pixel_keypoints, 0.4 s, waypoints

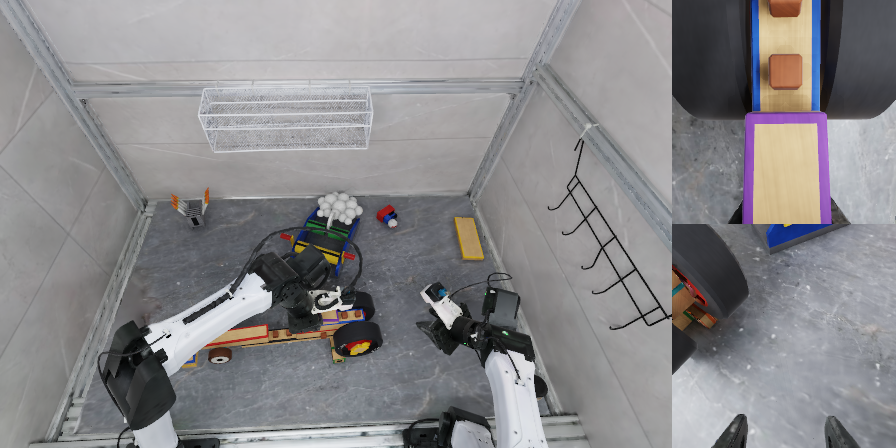R 216 226 817, -52 -1 85, 72 -53 44, 45. L -51 224 797, 26 57 78, 18 76 -62, 32. Camera 912, 2 -61 -79

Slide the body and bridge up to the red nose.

R633662500581656498599626502 L428606471455633498453621471
